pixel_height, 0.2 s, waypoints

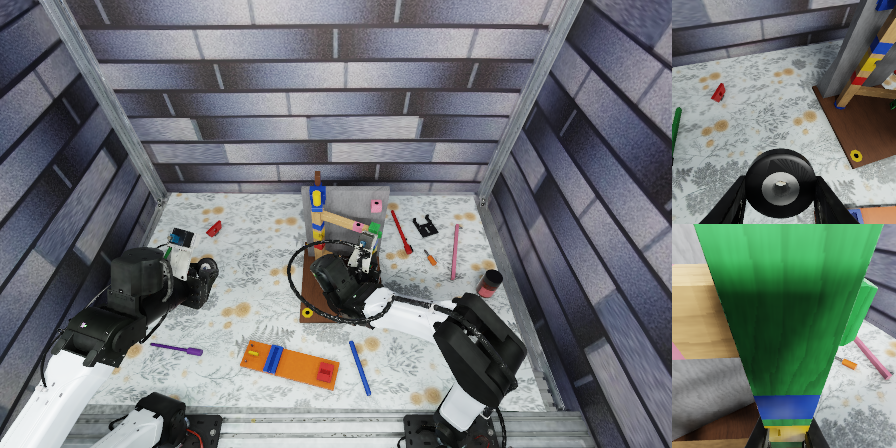R 87 705 489, 42 26 87, 90 0 -43, 22. L -281 614 382, 23 57 79, 96 1 -28, 47. Camera 875, 0 77 64, 100 0 0

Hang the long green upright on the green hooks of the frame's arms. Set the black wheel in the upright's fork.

R370254170500498501478 L204271261499499500457
